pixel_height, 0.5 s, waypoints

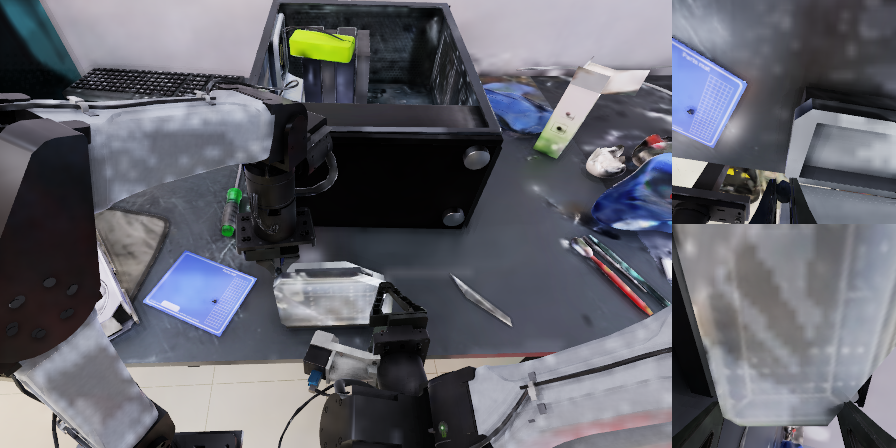R 72 479 239, -10 24 97, -1 -97 24, 79. L -81 473 303, -4 99 -11, 98 6 19, 10. Camera 564, 1 77 63, 100 -1 0

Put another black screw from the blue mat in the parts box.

R384310084499500499490 L330263087496520493495
